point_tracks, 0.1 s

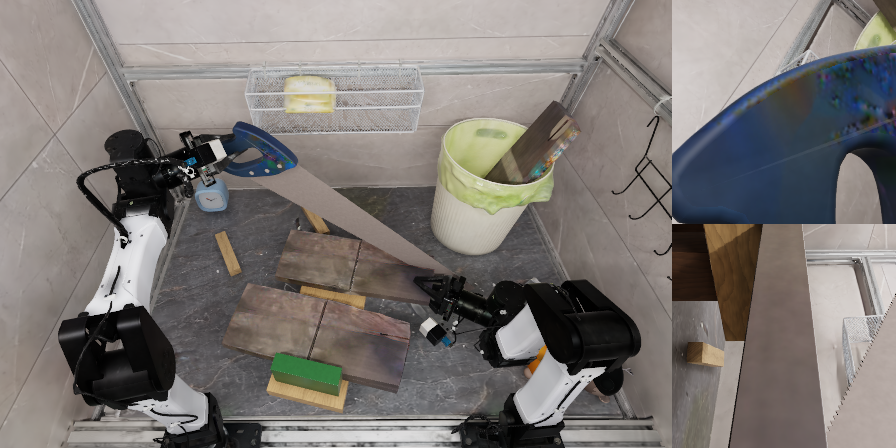R 190 137 829, -88 -36 32, -2 -65 -76, 19. L -189 -153 693, 84 -45 29, 38 89 26, 27. Camera 876, -2 -64 -77
0: (471.7, 306.9, 0.790)
1: (417.9, 288.6, 0.844)
2: (420.6, 279.6, 0.814)
10: (175.6, 169.2, 0.658)
11: (242.4, 155.1, 0.699)
12: (231.3, 131.9, 0.687)

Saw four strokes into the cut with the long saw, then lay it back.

0: (471.9, 306.5, 0.791)
1: (418.8, 286.3, 0.839)
2: (420.2, 281.6, 0.823)
10: (212.5, 188.3, 0.682)
11: (270.5, 164.7, 0.722)
12: (265.7, 155.5, 0.717)
